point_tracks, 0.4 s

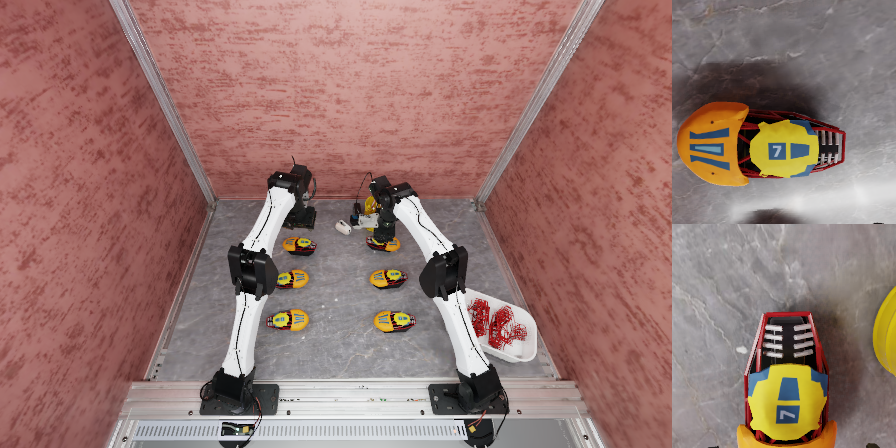R 158 35 994, -4 47 88, 12 -87 48, 58. L -117 12 953, 4 48 87, 99 8 -9, 63. Camera 888, 1 -63 -77
0: (387.5, 217.1, 0.889)
1: (380.1, 243.8, 0.976)
2: (381.0, 224.3, 1.013)
10: (295.6, 208.7, 0.848)
11: (313.6, 228.5, 0.949)
12: (289.5, 226.5, 0.956)

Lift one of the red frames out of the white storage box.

0: (391.1, 212.6, 0.865)
1: (382.6, 239.5, 0.955)
2: (383.7, 219.2, 0.990)
10: (295.5, 208.7, 0.848)
11: (313.7, 228.5, 0.949)
12: (289.4, 226.5, 0.956)
